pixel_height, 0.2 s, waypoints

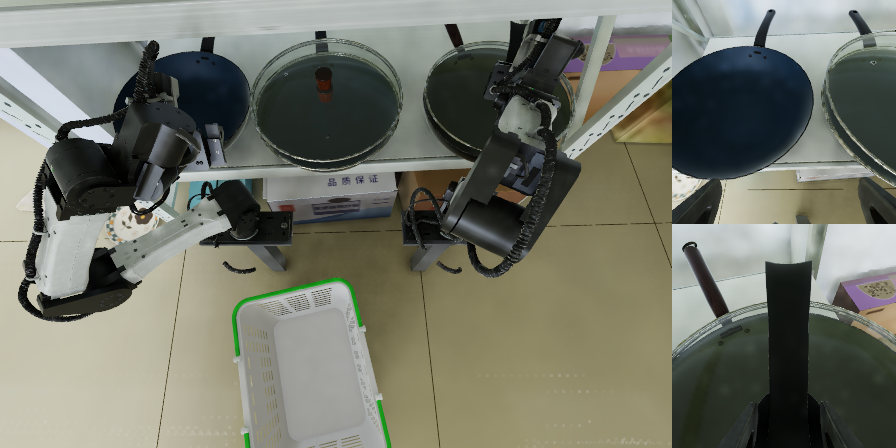R 347 563 540, 21 54 82, 97 1 -25, 44. L -277 486 358, -2 57 82, 100 2 1, 94. Camera 1082, -4 94 35, 100 4 0

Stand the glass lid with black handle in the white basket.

R510075521500501500499 L193133596
